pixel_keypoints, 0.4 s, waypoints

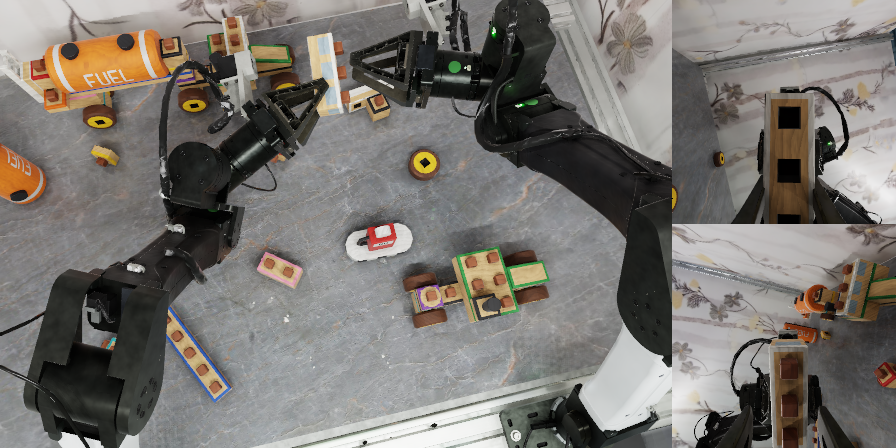R 33 -199 605, -99 -12 11, 11 3 99, 47. L -21 -169 613, 79 -61 -7, -10 -2 -99, 31. Camera 759, 0 -27 -96

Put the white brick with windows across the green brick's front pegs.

R619277505523249501526278508 L412392499483302526485308476
